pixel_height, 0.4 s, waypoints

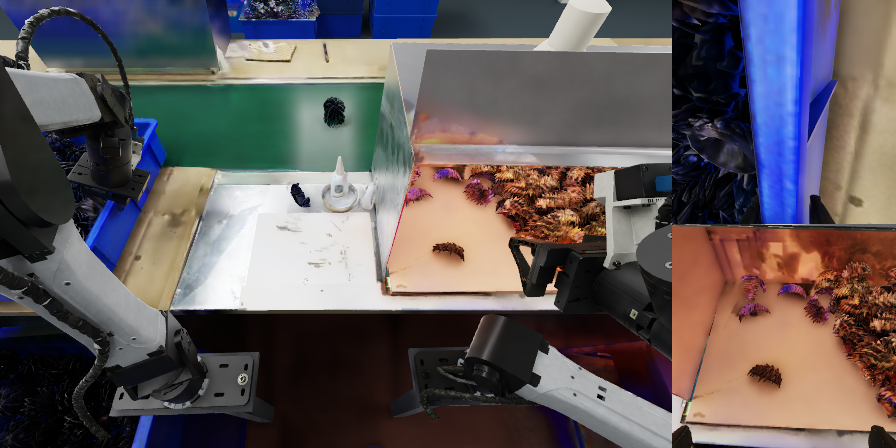R 272 319 196, -6 54 84, 100 1 6, 93. L -417 464 367, -47 88 -2, 88 47 0, 25. Camera 551, 1 82 57, 100 -1 0

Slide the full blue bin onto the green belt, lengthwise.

L114203087500501500488
